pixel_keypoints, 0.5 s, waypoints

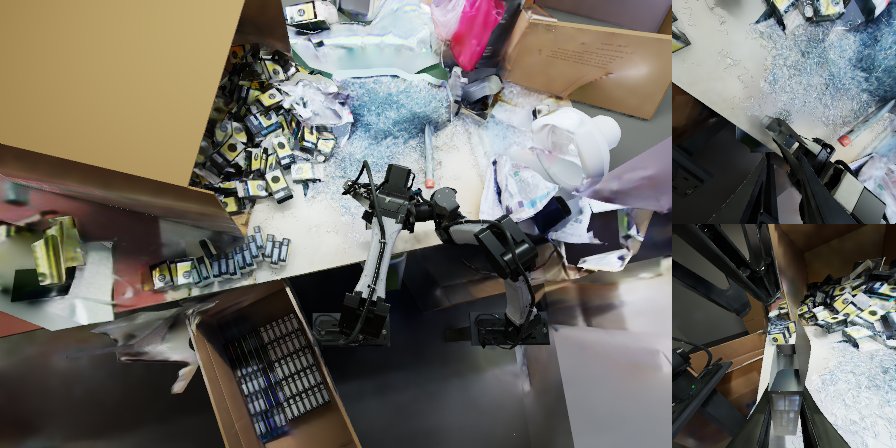R 127 -19 1371, -99 12 0, -10 -85 51, 22. L 109 -37 1284, -9 -1 100, 57 -82 4, 31. Camera 1437, 0 -26 -97

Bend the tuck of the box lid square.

R587484488545500493544483483 L550474484545463486541497485
